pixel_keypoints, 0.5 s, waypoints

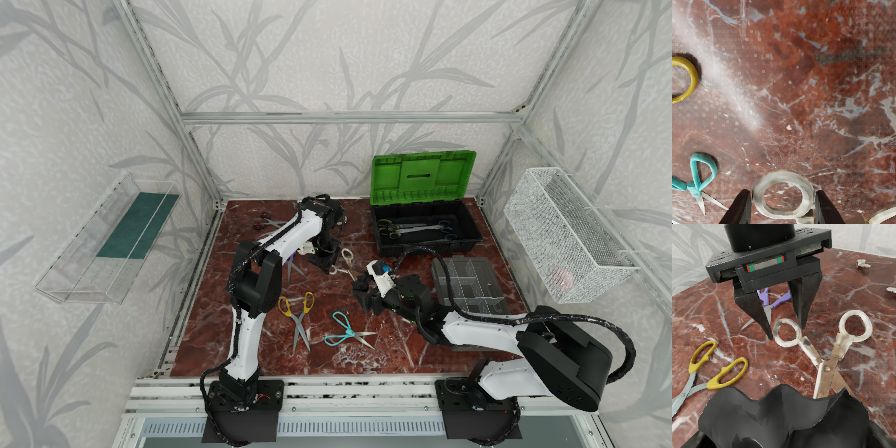R 79 179 811, -70 -24 68, 70 -45 56, 77. L -21 140 897, 17 69 70, 46 -69 56, 34. Camera 879, -1 -63 -77

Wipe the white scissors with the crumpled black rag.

R563619486522602500534585473 L486529501495561490492568511
